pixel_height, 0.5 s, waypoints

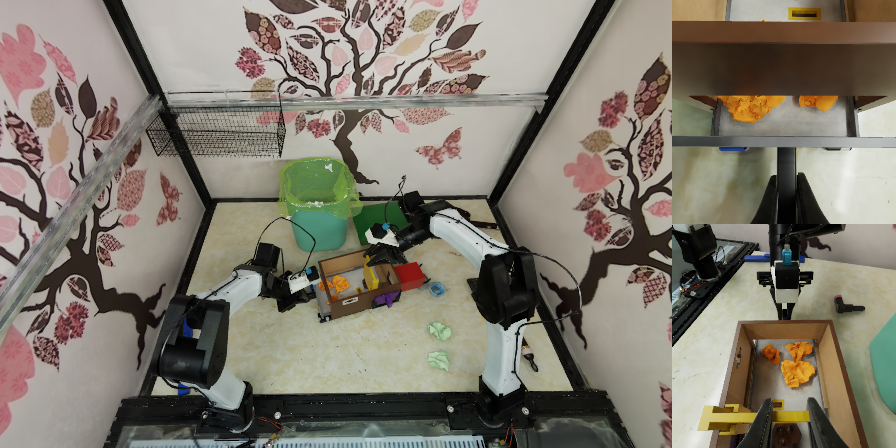R 85 710 471, -83 50 -23, -27 -2 96, 26. L -104 831 416, 58 80 17, 28 0 -96, 12. Camera 889, -1 76 64, 100 1 0

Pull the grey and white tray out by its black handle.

R370259178499500498474 L282304057498500506488
